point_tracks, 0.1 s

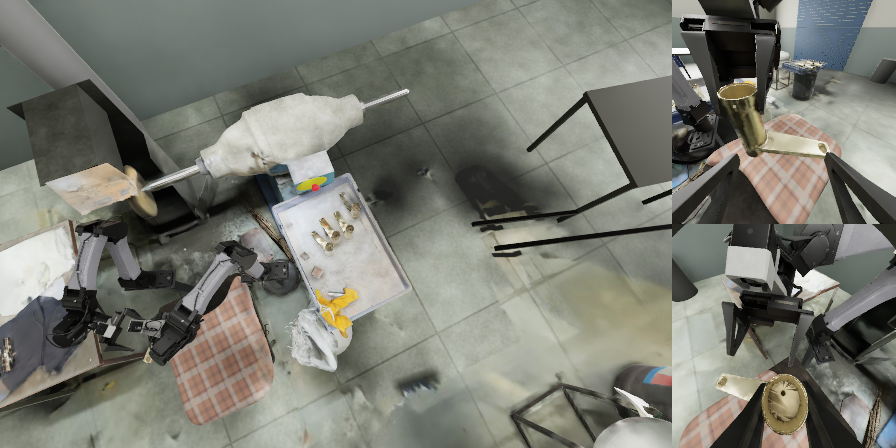R -605 338 1066, -86 5 51, 13 -94 31, 38. L -669 374 1089, 92 37 12, -32 89 -34, 92. Camera 1336, 1 -30 -95
0: (174.4, 331.0, 1.004)
1: (149.8, 335.8, 1.057)
2: (155.2, 317.6, 1.075)
10: (101.2, 323.1, 1.074)
11: (128.3, 352.1, 1.070)
12: (145.7, 318.7, 1.108)

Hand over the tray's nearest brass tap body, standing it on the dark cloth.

0: (161.0, 335.7, 0.967)
1: (135.0, 331.8, 1.018)
2: (137.6, 325.3, 1.024)
10: (101.5, 322.2, 1.074)
11: (130.1, 350.0, 1.073)
12: (145.7, 316.4, 1.105)
